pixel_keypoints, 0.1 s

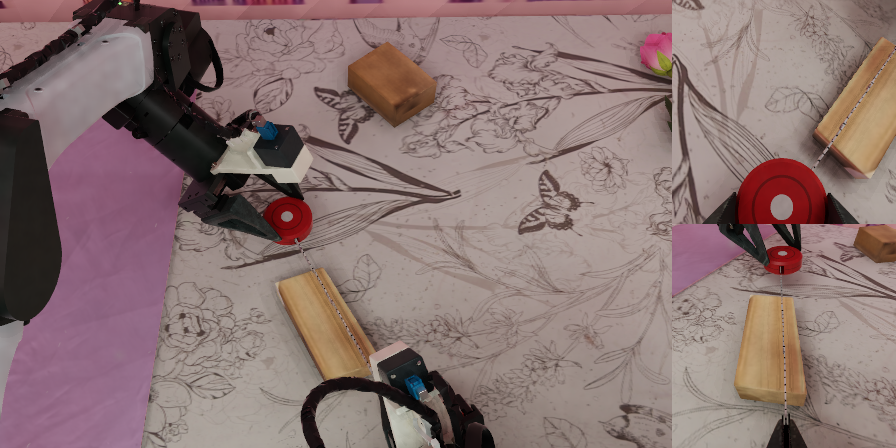R 44 152 679, -40 -49 77, 89 -41 20, 3. L -55 -11 770, 70 59 41, -41 79 -45, 50. Camera 703, -4 -53 -85

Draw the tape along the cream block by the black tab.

R620883496541759498559745496 L356373501440503513452468489
